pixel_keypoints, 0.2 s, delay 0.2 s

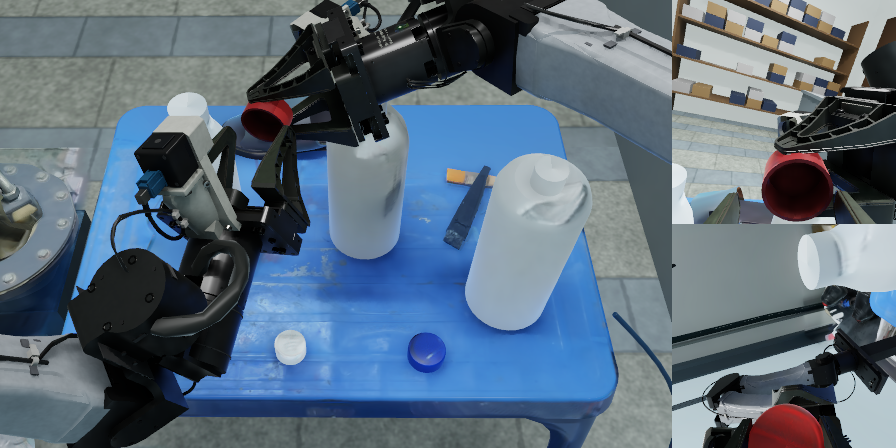R -56 -96 590, -93 35 10, 31 61 73, 39. L -66 -70 582, 22 -90 36, 91 6 -41, 56. Camera 722, -1 -58 -81

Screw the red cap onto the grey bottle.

R596219489453272490473328498 L377598500461401498379396499
